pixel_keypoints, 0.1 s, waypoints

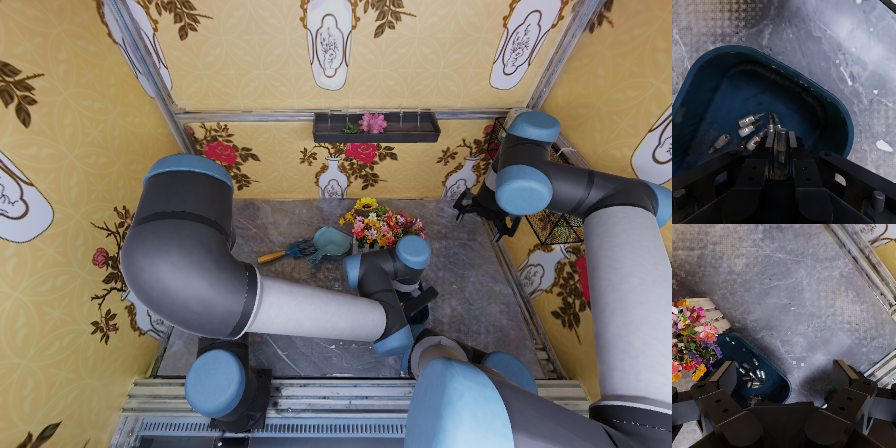R 361 14 712, 3 65 76, 74 50 -45, 85. L 177 241 836, 2 64 77, -83 43 -34, 10. Camera 880, -2 -64 -77

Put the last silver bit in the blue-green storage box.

L564598525555628524560622520
